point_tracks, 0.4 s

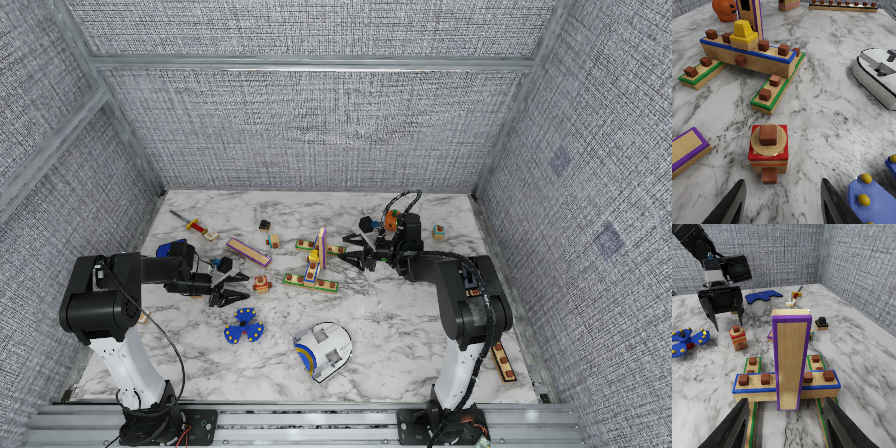R 23 63 903, -95 -6 31, 25 -74 62, 53. L -252 175 924, 89 16 43, 18 75 -64, 53. Camera 869, 1 -64 -77
0: (388.7, 250.9, 0.865)
1: (341.3, 258.2, 0.880)
2: (347.6, 236.9, 0.925)
10: (199.0, 283.6, 0.872)
11: (245.1, 298.9, 0.900)
12: (245.1, 276.0, 0.947)

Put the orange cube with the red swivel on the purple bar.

0: (388.7, 250.9, 0.866)
1: (341.3, 258.2, 0.880)
2: (347.7, 236.9, 0.926)
10: (196.9, 283.4, 0.880)
11: (243.1, 297.3, 0.912)
12: (242.2, 274.6, 0.958)
